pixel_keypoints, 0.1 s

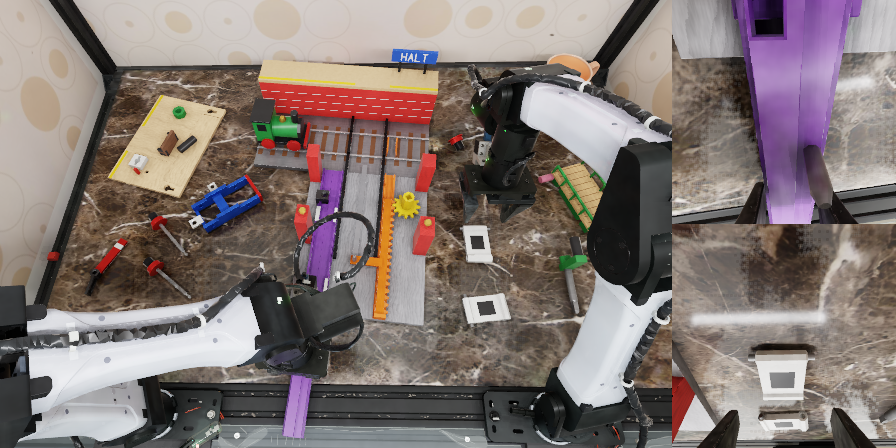R 264 -16 706, 2 68 73, 100 1 -4, 61. L -54 220 647, 7 51 86, 99 8 -13, 34. Camera 702, -3 -43 -90

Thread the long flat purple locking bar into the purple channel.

R668406500625486500674487500 L457662503484690507455685506
